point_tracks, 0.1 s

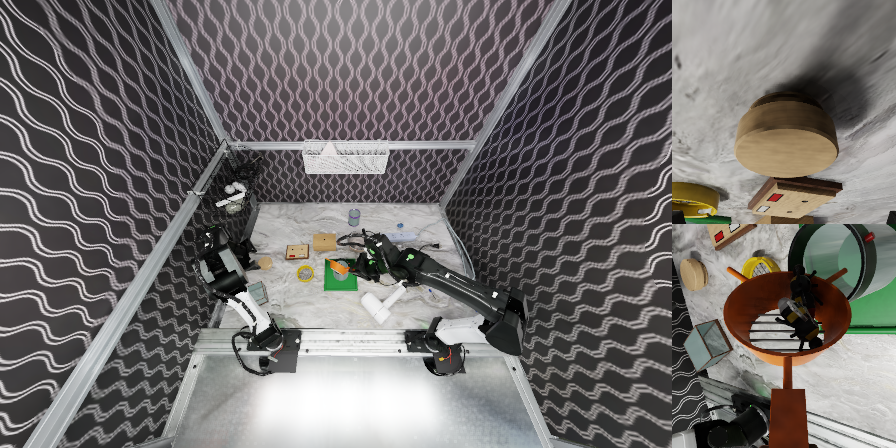R 63 175 735, -63 31 72, 72 57 38, 16. L -366 159 905, 39 43 81, -41 -71 57, 92. Camera 887, -1 -63 -78
0: (378.2, 265.9, 0.649)
1: (349.7, 268.7, 0.728)
2: (356.4, 273.4, 0.742)
10: (234.7, 250.3, 0.808)
11: (253.7, 249.3, 0.937)
12: (258.1, 269.2, 0.873)

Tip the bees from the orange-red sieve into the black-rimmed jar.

0: (379.4, 260.5, 0.658)
1: (350.0, 266.7, 0.727)
2: (355.1, 271.0, 0.738)
10: (234.7, 250.3, 0.808)
11: (253.7, 249.2, 0.938)
12: (258.1, 269.2, 0.873)
